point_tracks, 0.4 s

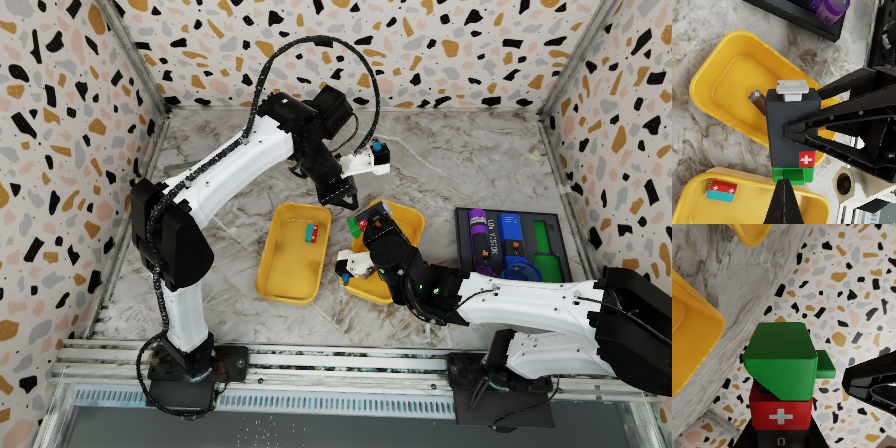R 84 -11 767, -19 -67 72, -52 -55 -65, 27. L 33 -37 751, 51 56 66, 18 68 -71, 0. Camera 842, -2 -50 -87
0: (396.0, 262.8, 0.680)
1: (383.1, 224.8, 0.782)
2: (372.6, 211.7, 0.751)
10: (320.0, 164.7, 0.672)
11: (354.0, 208.3, 0.744)
12: (351.9, 201.7, 0.758)

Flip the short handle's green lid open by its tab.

0: (396.0, 262.8, 0.680)
1: (381.7, 223.0, 0.777)
2: (374.1, 213.6, 0.756)
10: (325.8, 175.6, 0.684)
11: (358.7, 217.5, 0.756)
12: (356.4, 210.9, 0.770)
